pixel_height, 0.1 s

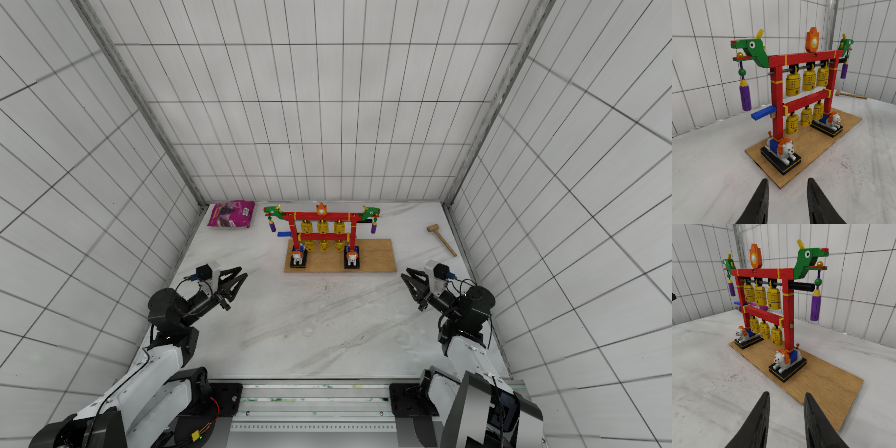R 203 617 325, -68 6 73, 73 4 68, 25. L -275 608 326, 67 4 74, 74 -1 -67, 30. Camera 794, -1 77 64, 100 1 0

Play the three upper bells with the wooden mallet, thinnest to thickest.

R409274184505502498501 L242273185500500500499
